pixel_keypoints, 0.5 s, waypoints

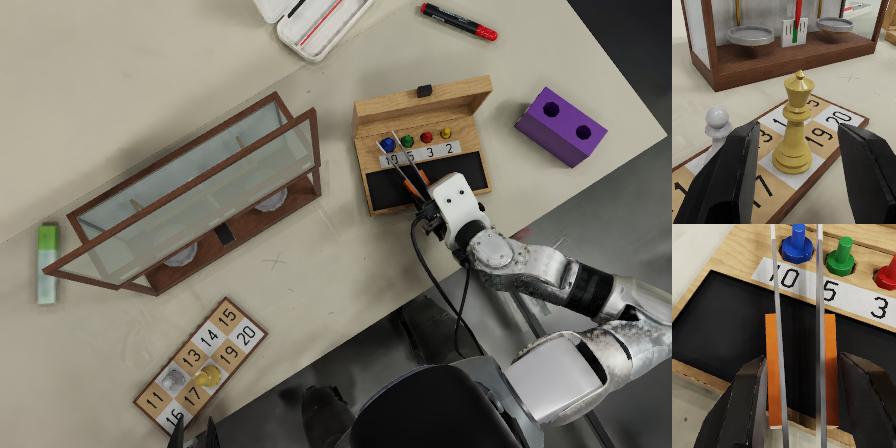R 130 -46 937, -46 -58 68, 83 -55 9, 29. L -182 263 838, 2 -96 27, 100 1 -3, 33. Camera 952, 0 -18 -98

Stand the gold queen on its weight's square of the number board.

R661500479586460476606426477 L354902500384801500340799500
